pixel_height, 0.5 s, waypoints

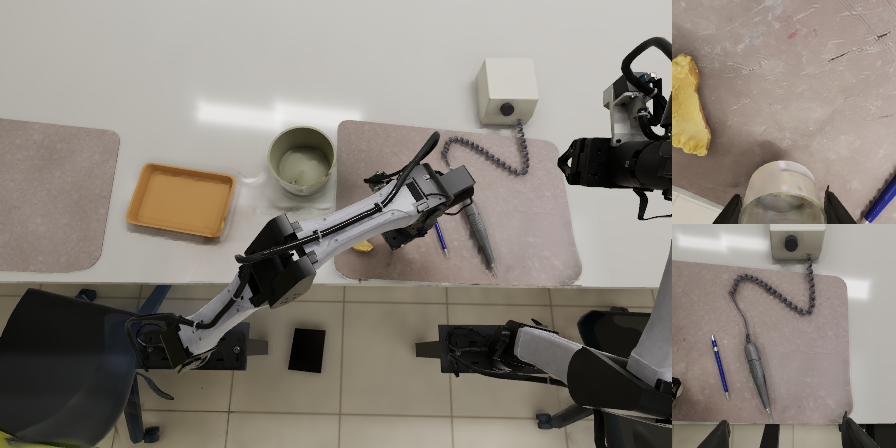R 374 554 273, 1 88 47, 100 0 -2, 61. L 126 813 236, -2 100 3, 85 0 53, 45. Camera 871, -1 95 30, 100 1 0

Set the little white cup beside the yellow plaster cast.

R586162316500500500501 L397235039503498501497
